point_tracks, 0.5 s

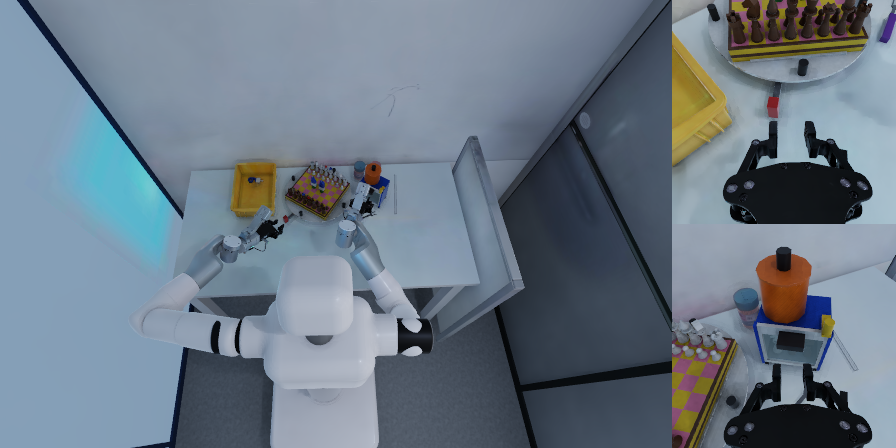R 112 -97 1402, 32 -53 79, 93 31 -17, 22. L -232 4 1418, 51 -33 79, 79 55 -28, 27. Camera 1339, 1 -47 -88
0: (356.1, 214.8, 1.307)
1: (359.4, 197.8, 1.405)
2: (369.5, 201.0, 1.398)
10: (257.3, 235.8, 1.323)
11: (282.3, 228.2, 1.412)
12: (273.5, 221.7, 1.425)

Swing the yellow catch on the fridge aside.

0: (364.6, 210.7, 1.310)
1: (368.7, 194.0, 1.407)
2: (378.6, 197.7, 1.399)
10: (257.3, 235.8, 1.323)
11: (282.4, 228.2, 1.412)
12: (273.5, 221.7, 1.425)
